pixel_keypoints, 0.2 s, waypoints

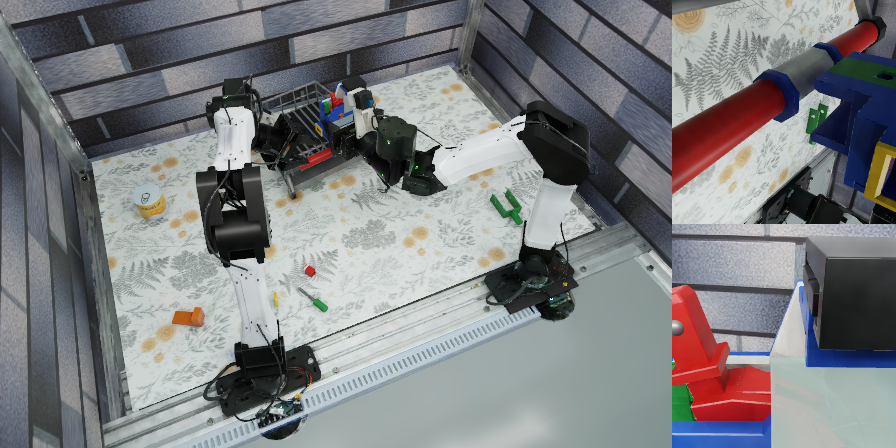R 14 -230 1042, -54 -67 51, 84 -44 32, 81. L -57 -157 1042, 75 11 65, 50 -73 -47, 50. Camera 955, 0 -59 -81

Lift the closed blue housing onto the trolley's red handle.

R539393507490355507523333503 L426372500483369498465412501
